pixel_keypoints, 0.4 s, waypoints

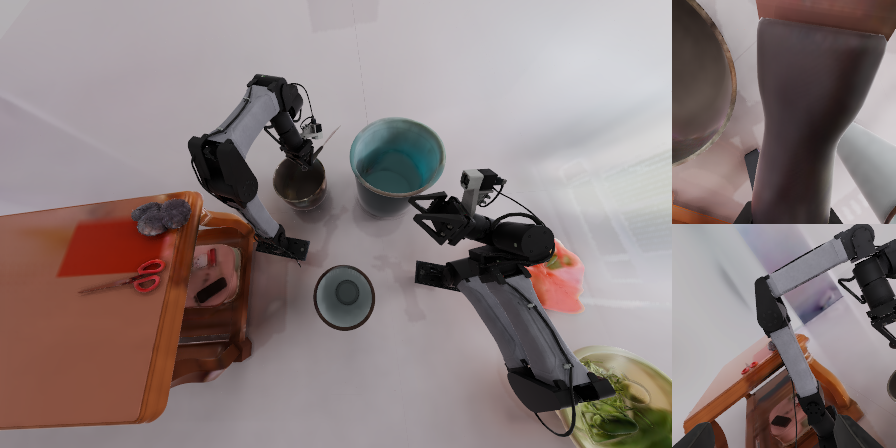R 175 -33 402, -95 -30 -7, 14 -61 78, 65. L -101 -206 660, 33 51 79, 74 38 -55, 30. Camera 916, -10 -30 -95

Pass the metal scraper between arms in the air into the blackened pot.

R641504437596499405584455417 L447378575456426578452423545
